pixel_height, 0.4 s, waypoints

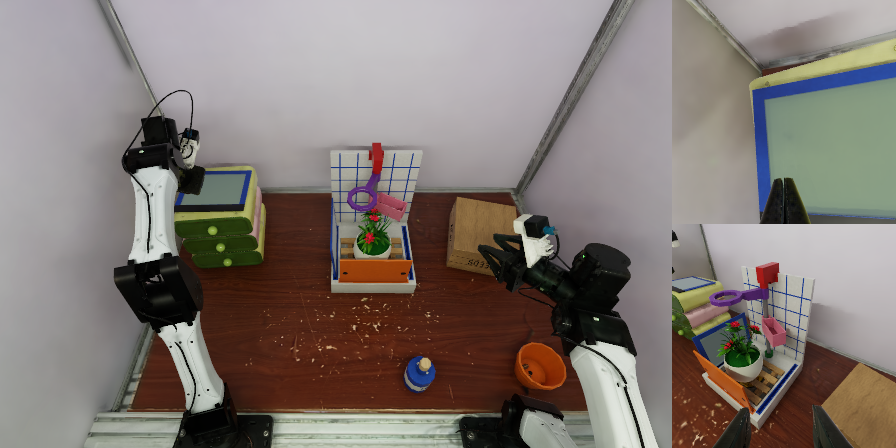R 311 577 413, -56 22 80, 82 0 57, 41. L -381 604 631, -19 79 58, 96 29 -7, 0. Camera 883, -1 78 63, 100 1 0

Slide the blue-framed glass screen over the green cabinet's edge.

R492244307500500500501 L179180274504503503500
